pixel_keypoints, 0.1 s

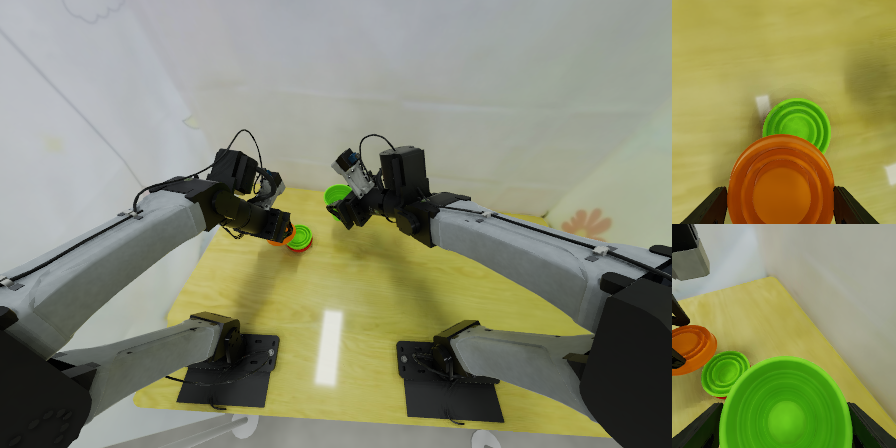R 13 -62 543, -66 -15 74, 62 -66 42, 80. L -145 10 564, 27 20 94, 93 18 -31, 69. Camera 575, -3 -57 -82

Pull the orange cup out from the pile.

R531475506480487507504452504 L390486452444508444418502459
